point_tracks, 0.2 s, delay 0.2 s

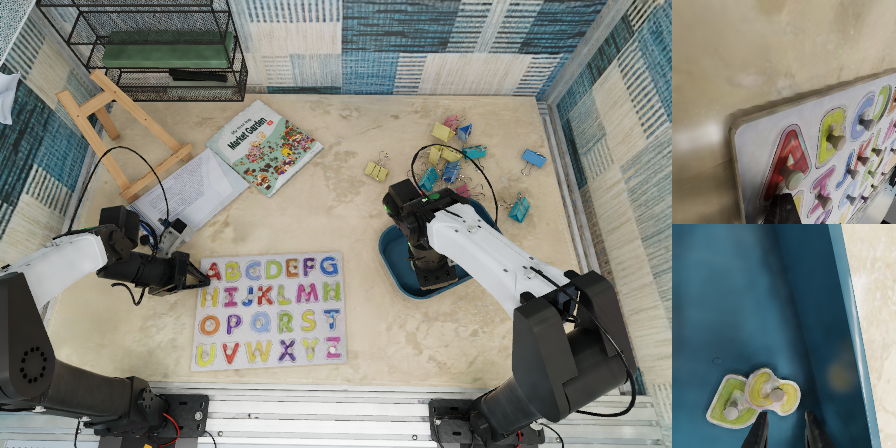R 196 96 761, 30 43 85, 16 86 -48, 20. L -273 118 794, 65 28 70, 75 -31 -58, 0. Camera 791, -1 -40 -92
0: (429.3, 250.5, 0.658)
1: (432.0, 263.4, 0.770)
2: (437.8, 282.3, 0.751)
10: (145.5, 269.6, 0.709)
11: (206.5, 280.1, 0.788)
12: (201.1, 282.3, 0.799)

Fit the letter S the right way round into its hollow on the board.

0: (426.6, 252.1, 0.681)
1: (429.7, 264.9, 0.793)
2: (435.4, 282.5, 0.774)
10: (146.0, 272.4, 0.715)
11: (204.3, 284.3, 0.798)
12: (198.4, 286.3, 0.808)
